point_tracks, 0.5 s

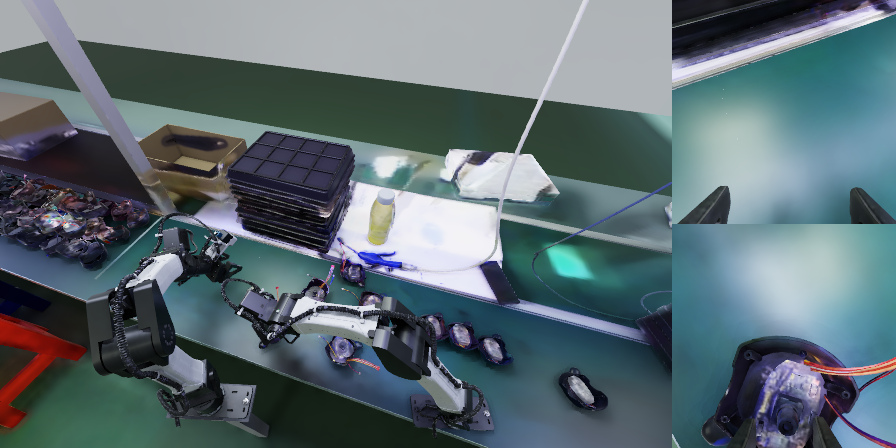R -188 291 772, -32 36 88, 74 -49 46, 32. L -339 126 861, 47 7 88, 76 48 -44, 67. Camera 831, 2 -68 -73
0: (276.4, 322.2, 0.666)
1: (263.9, 329.4, 0.759)
2: (279.1, 317.6, 0.784)
10: (198.0, 265.0, 0.755)
11: (240.0, 270.1, 0.842)
12: (224.5, 255.5, 0.880)

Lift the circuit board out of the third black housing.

0: (276.6, 322.1, 0.674)
1: (269.2, 326.1, 0.774)
2: (275.3, 321.4, 0.784)
10: (210.2, 261.2, 0.749)
11: (254.3, 269.7, 0.811)
12: (240.3, 262.3, 0.867)
